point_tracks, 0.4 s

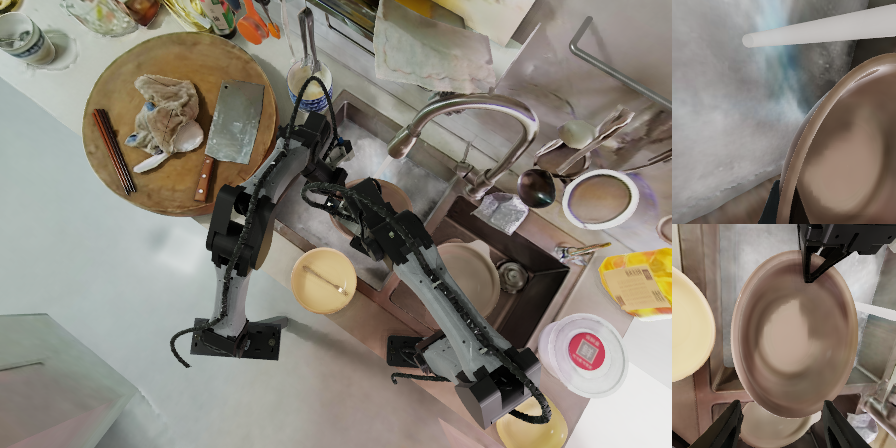R 76 9 805, -3 -6 100, 49 -87 -3, 59. L 18 -71 955, 56 45 70, 71 18 -68, 6. Camera 952, 0 -20 -98
0: (380.2, 232.9, 0.686)
1: (362.8, 244.4, 0.807)
2: (380.9, 212.2, 0.804)
10: (315.0, 170.1, 0.871)
11: (347.0, 196.6, 0.947)
12: (339.6, 195.2, 0.964)

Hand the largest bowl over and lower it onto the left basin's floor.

0: (391.5, 255.5, 0.652)
1: (369.5, 266.0, 0.771)
2: (390.3, 232.9, 0.772)
10: (318.4, 179.4, 0.904)
11: (348.2, 193.1, 0.995)
12: (342.7, 190.3, 1.007)
